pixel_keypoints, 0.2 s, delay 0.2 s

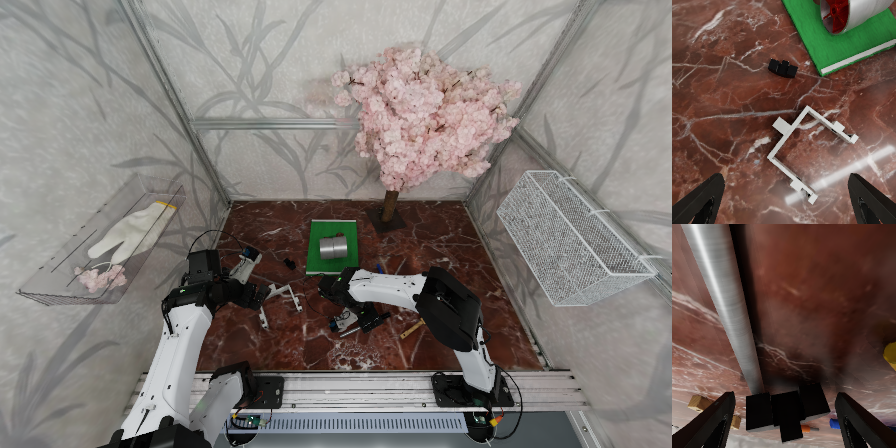R 110 294 761, 38 53 76, -40 -65 65, 72. L -242 181 690, 25 12 96, 91 32 -27, 96. Camera 797, 0 -64 -77

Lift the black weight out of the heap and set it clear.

R522619503542655499527613507 L391600500435602500403580500
